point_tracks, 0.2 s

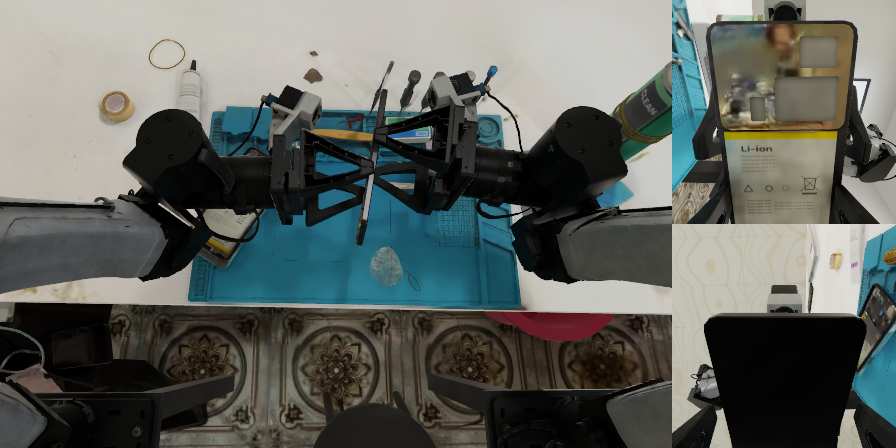R 50 -73 463, -99 -16 6, 1 31 95, 94. L 26 -45 453, 100 0 1, 1 -31 -95, 68. Camera 587, 0 -29 -96
0: (490.7, 174.3, 0.456)
1: (387.1, 131.3, 0.409)
2: (377.0, 178.9, 0.517)
10: (248.6, 182.5, 0.452)
11: (362.6, 164.6, 0.411)
12: (357.3, 197.6, 0.495)

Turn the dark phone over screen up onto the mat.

0: (486.3, 170.5, 0.458)
1: (382.9, 126.0, 0.411)
2: (373.7, 175.5, 0.520)
10: (248.6, 182.5, 0.452)
11: (362.1, 167.3, 0.417)
12: (357.6, 195.7, 0.489)
